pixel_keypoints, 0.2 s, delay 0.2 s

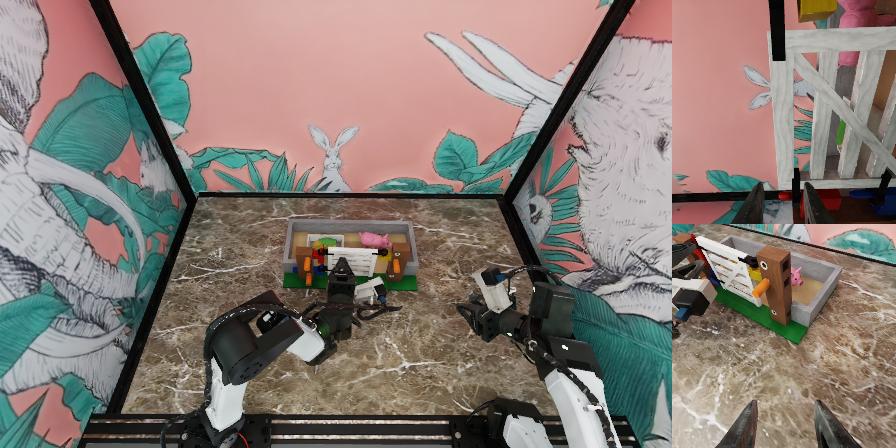R 303 184 765, -49 -16 86, 84 -35 41, 42. L 16 106 870, 5 -76 65, -5 64 76, 29. Camera 884, 1 -64 -77

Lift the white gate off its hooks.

R685651491626622494647601491 L505621500506564495507551501
